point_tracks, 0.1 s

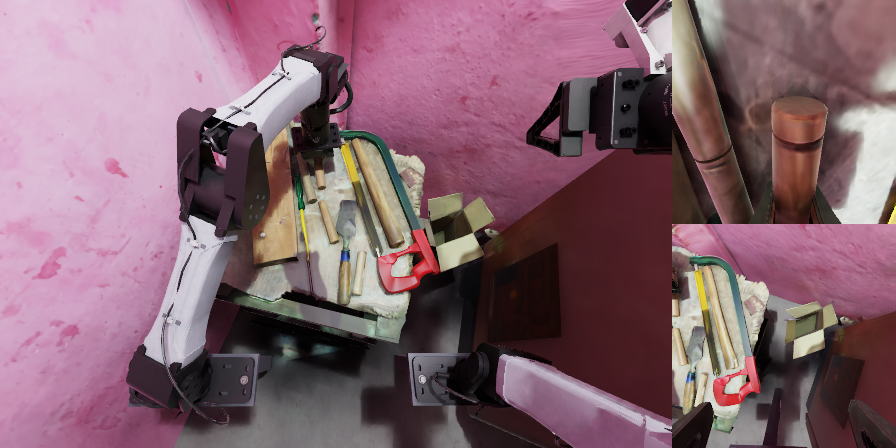R 277 -103 316, -4 -7 100, 100 -2 3, 92. L -44 -152 665, -2 40 91, 99 -14 8, 21. Camera 561, 1 -40 -91
0: (727.1, 92.3, 0.197)
1: (528.2, 135.5, 0.314)
2: (622.3, 134.7, 0.318)
10: (315.5, 125.3, 0.555)
11: (326.2, 160.5, 0.666)
12: (309.5, 162.6, 0.663)

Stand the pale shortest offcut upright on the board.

0: (727.3, 92.1, 0.197)
1: (528.3, 135.3, 0.314)
2: (622.4, 134.5, 0.318)
10: (307.7, 112.4, 0.493)
11: (315.7, 142.6, 0.612)
12: (306.8, 143.6, 0.610)
